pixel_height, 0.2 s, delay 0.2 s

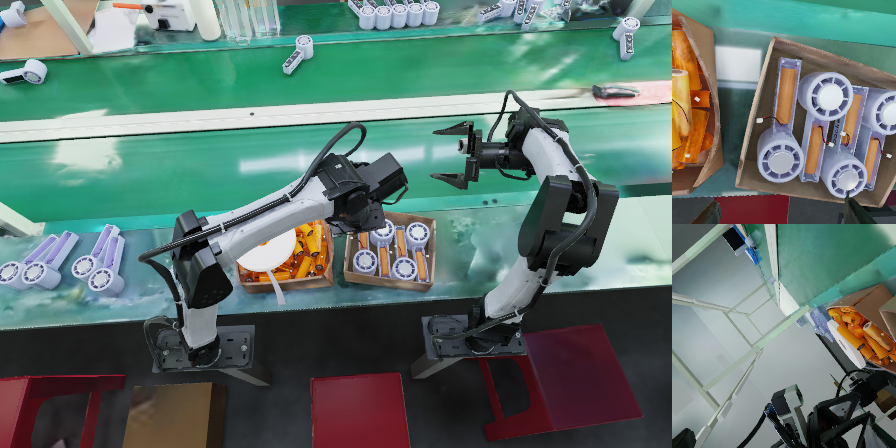R 212 661 518, -95 23 21, 5 79 -61, 91. L 34 714 371, 12 96 25, 98 -15 14, 66. Camera 899, -2 89 46, 100 2 0

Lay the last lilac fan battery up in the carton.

R437154238500500500501 L359219206503500494499
